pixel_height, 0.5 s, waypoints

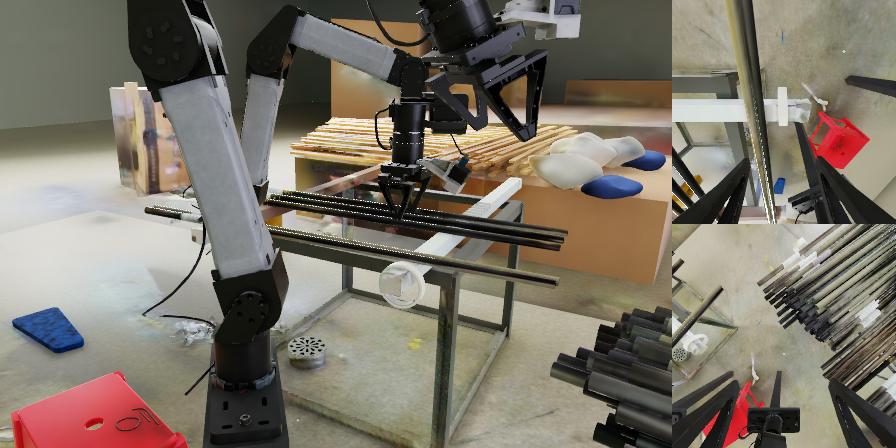R 166 51 534, 45 89 9, 19 1 -98, 95. L 129 250 938, -1 100 -1, -48 -1 -88, 70. Camera 354, 0 29 96, 100 0 0

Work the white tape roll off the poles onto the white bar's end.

R499122303500500500501 L404206110500499498501
